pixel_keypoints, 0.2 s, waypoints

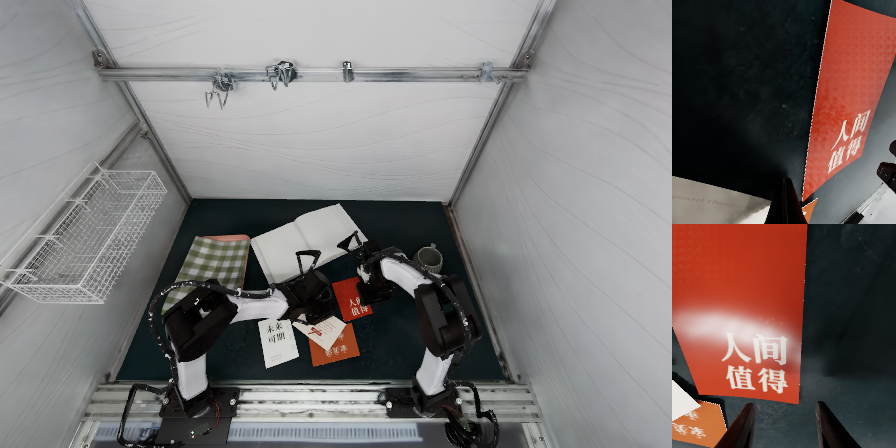R 109 255 920, -13 67 73, 95 -13 29, 44. L -9 290 925, 55 39 74, 78 -56 -27, 0. Camera 915, 0 -63 -78

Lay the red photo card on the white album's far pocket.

R541588501525619502541614499 L476616491503622489498626490
